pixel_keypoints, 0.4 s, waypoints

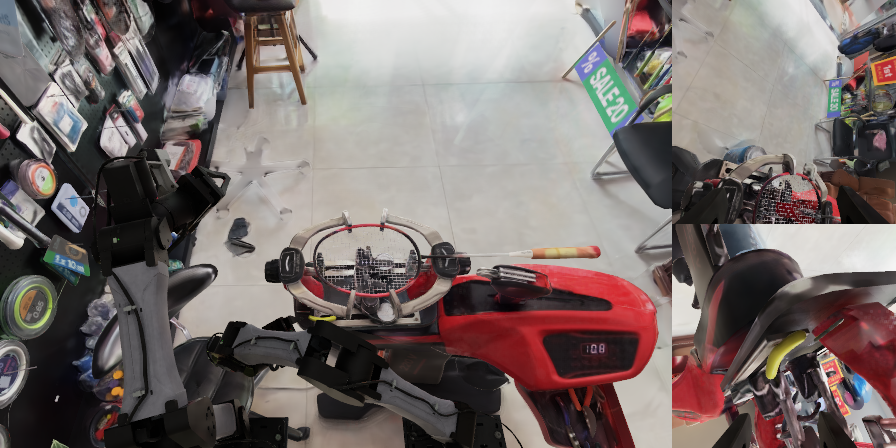R -81 255 967, 51 -14 85, -47 -87 14, 43. L -228 -63 743, 33 -39 86, 67 -55 -50, 69. Camera 1902, -2 -55 -83

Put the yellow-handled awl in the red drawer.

R454644581490657561483617571 L334484500392427498366471502
